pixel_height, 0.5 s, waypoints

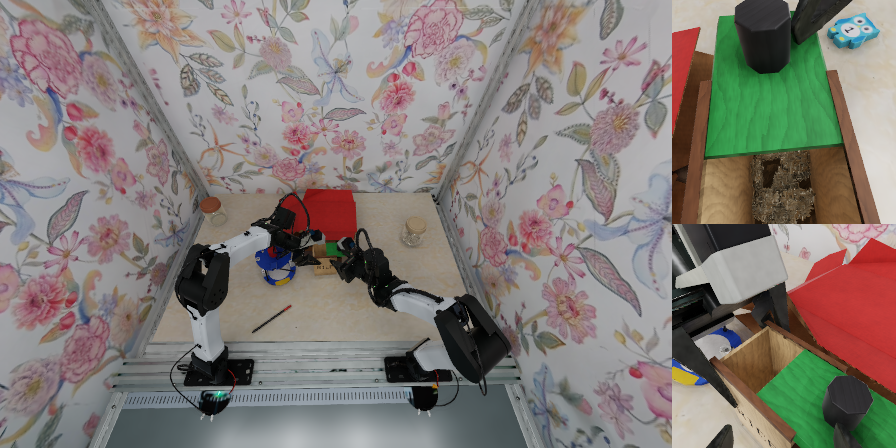R 8 737 443, -69 33 65, 69 3 72, 56. L -65 779 480, 79 61 -2, -3 0 -100, 68. Camera 881, 0 78 63, 100 0 0

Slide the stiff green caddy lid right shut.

R343258187497494502501 L315248104502488503489
